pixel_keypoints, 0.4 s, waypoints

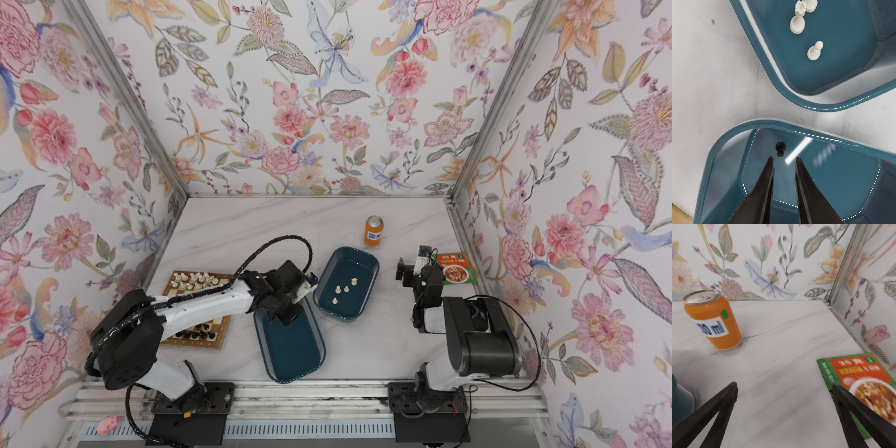R 261 123 925, 9 -51 86, 100 5 -8, 95. L -122 257 849, 24 45 86, 65 58 -49, 22. Camera 882, 1 -63 -77

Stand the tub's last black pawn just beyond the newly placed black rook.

R586595500562555500598558500 L445617528463641523453623526
